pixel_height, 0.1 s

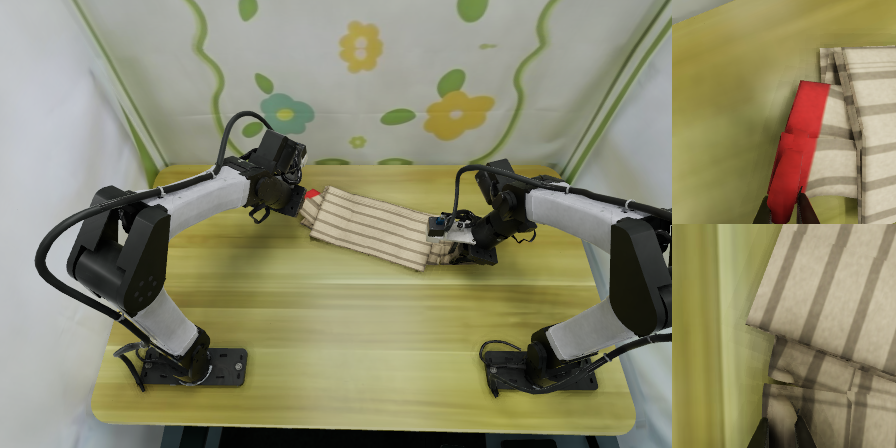R 231 797 384, -43 90 -3, 6 6 100, 12. L -117 765 510, 19 89 41, 91 -1 -40, 12. Camera 837, -2 86 51, 100 2 0

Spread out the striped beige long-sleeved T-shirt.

R453240091507494505488 L275196118504487499488
